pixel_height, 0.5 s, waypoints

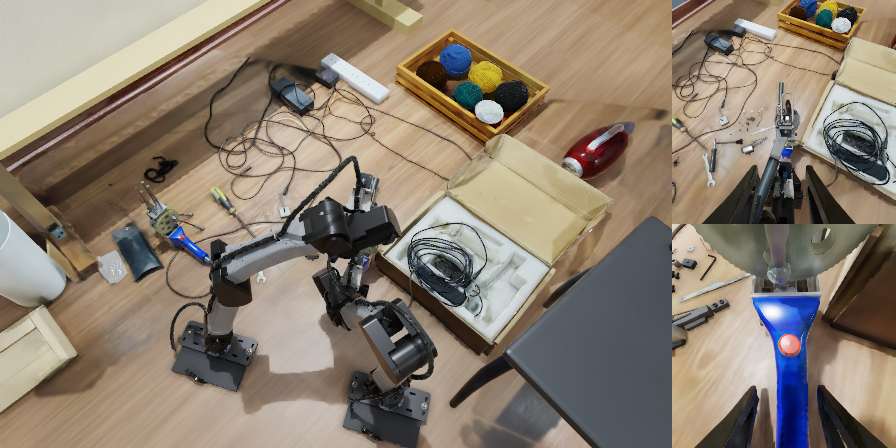R 32 1229 537, 21 71 67, 95 2 -32, 53. L 42 910 560, 18 66 73, 97 2 -26, 42. Camera 1260, -1 86 51, 100 1 0

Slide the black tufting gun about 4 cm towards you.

R354285025498499500499 L360216349499500500499
